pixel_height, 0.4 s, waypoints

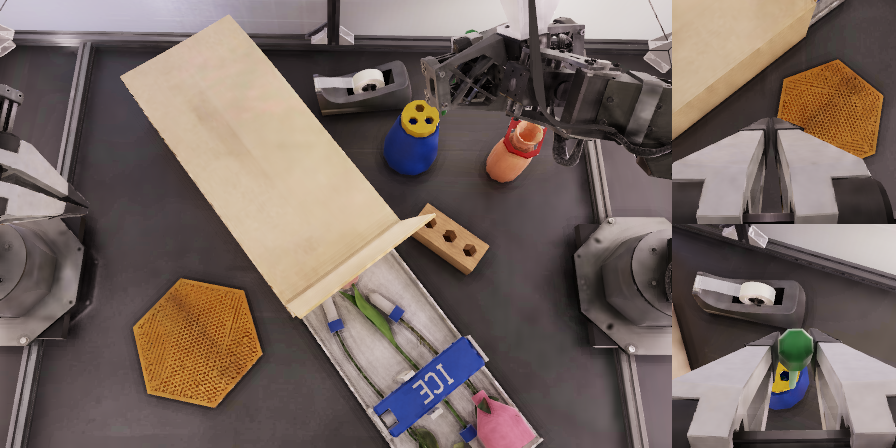R 148 472 343, -24 66 71, 95 -1 32, 15. L -228 431 152, 57 82 -1, -1 0 -100, 0. Camera 773, 1 95 30, 100 -1 0

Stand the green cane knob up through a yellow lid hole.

R454063265500503502485 L074206342
